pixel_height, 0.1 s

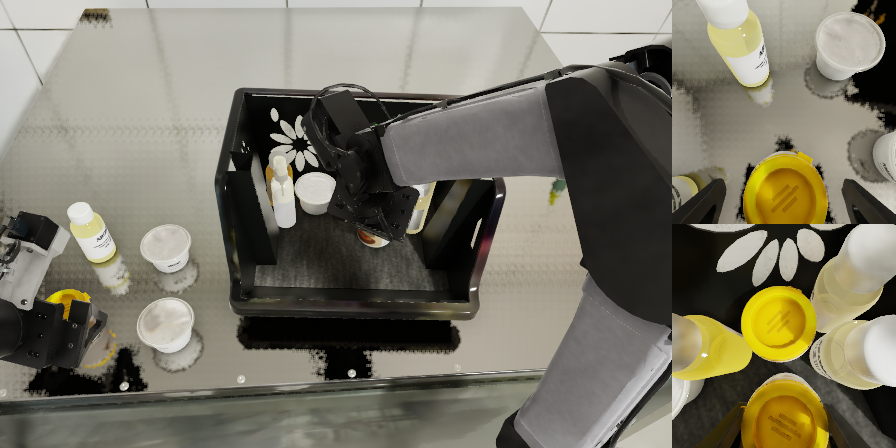R 87 501 446, 21 82 52, 92 1 -39, 52. L -293 506 277, 14 77 62, 98 0 -22, 86. Camera 556, 4 76 64, 100 -5 0

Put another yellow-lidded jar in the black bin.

R378213055500500500464 L063313049500500500496
